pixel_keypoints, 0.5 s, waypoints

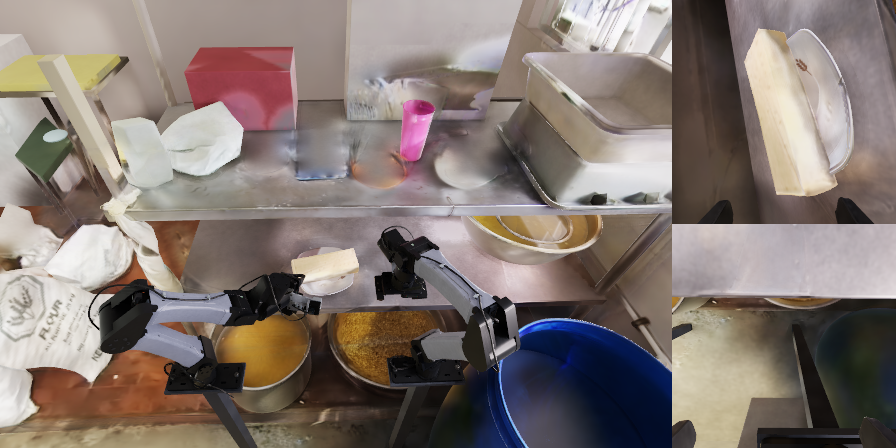R 177 208 1049, -1 57 82, 100 -2 3, 92. L -106 186 1078, 48 -17 86, -16 95 28, 59. Camera 1036, 0 -71 -70

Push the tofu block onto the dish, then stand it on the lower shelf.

R567579500541608500579606500 L435625517451626521460588525
